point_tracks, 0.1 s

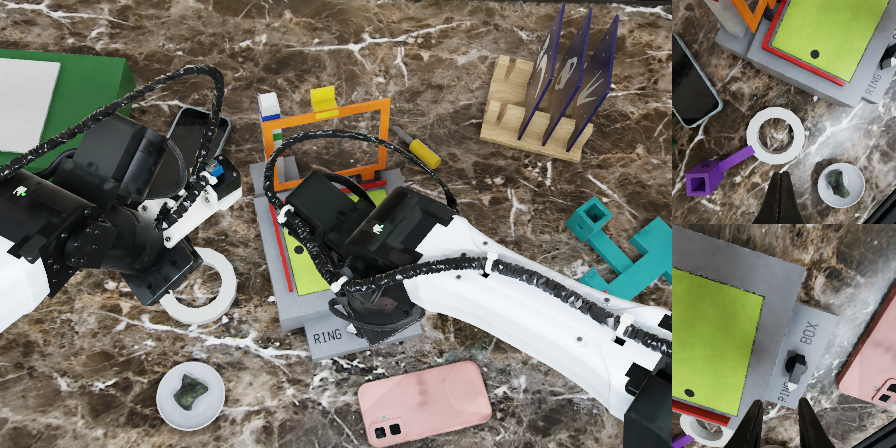R 37 87 790, -2 28 96, 50 84 -23, 27. L -163 33 749, 25 16 96, 63 73 -28, 0. Camera 850, 4 -40 -92
0: (376.3, 280.7, 0.674)
1: (358.0, 284.0, 0.795)
2: (379.6, 320.5, 0.784)
10: (120.3, 239.5, 0.635)
11: (187.0, 262.0, 0.746)
12: (176.3, 248.0, 0.752)

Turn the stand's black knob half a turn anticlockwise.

0: (383.0, 296.1, 0.675)
1: (362.1, 298.8, 0.795)
2: (379.2, 337.0, 0.783)
